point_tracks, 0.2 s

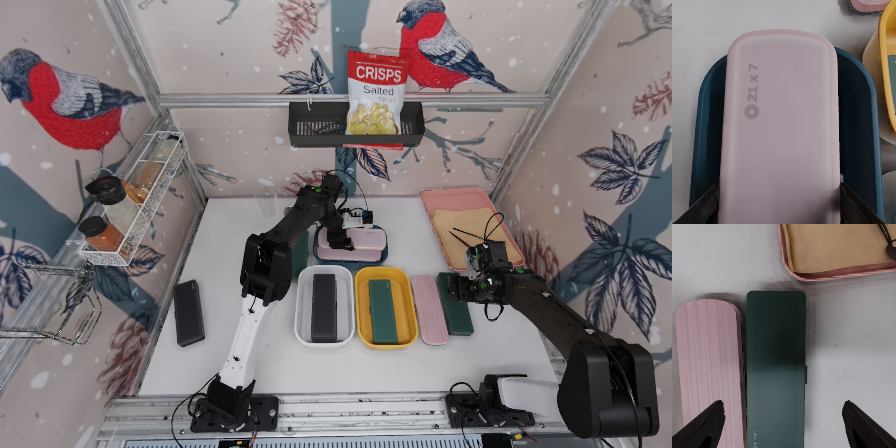R 370 195 869, 1 31 95, 100 5 -3, 88. L 46 43 981, 52 49 70, -4 84 -55, 74. Camera 882, 1 -64 -77
0: (485.4, 288.1, 0.755)
1: (447.0, 291.6, 0.871)
2: (485.4, 293.6, 0.868)
10: (330.7, 218.8, 0.897)
11: (350.2, 250.5, 0.955)
12: (350.7, 225.1, 1.007)

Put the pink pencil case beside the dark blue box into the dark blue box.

0: (483.9, 288.5, 0.760)
1: (445.9, 292.1, 0.876)
2: (484.4, 294.1, 0.873)
10: (330.6, 218.9, 0.901)
11: (350.1, 244.9, 0.970)
12: (350.4, 230.8, 1.000)
